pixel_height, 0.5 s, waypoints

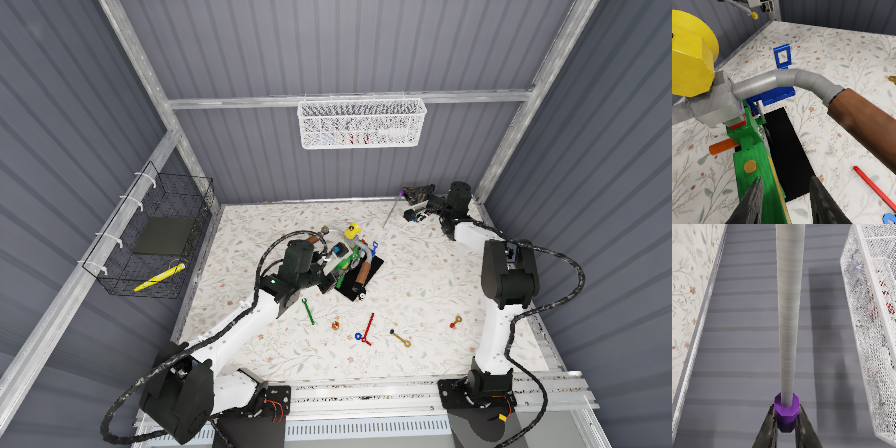R 229 674 701, -77 6 63, -1 -100 8, 13. L 8 700 418, 69 50 52, 53 14 -84, 34. Camera 898, -1 77 64, 100 1 0

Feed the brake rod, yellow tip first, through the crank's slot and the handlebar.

R399193225513494500487 L341266198500500500501
